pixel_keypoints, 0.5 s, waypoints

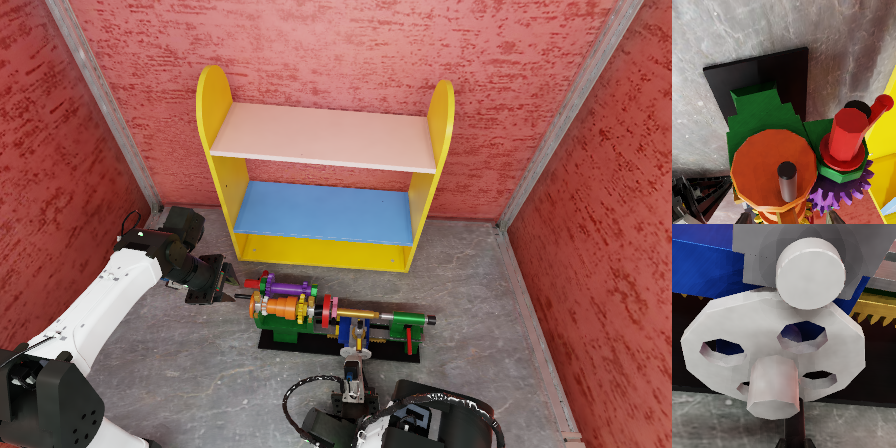R 57 353 834, 17 -46 87, 98 -5 -21, 9. L -229 149 776, 42 46 78, 12 -88 46, 35. Camera 882, 3 -66 -75

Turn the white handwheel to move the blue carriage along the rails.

R516791496512717495520719502 L357572500400581502394621498
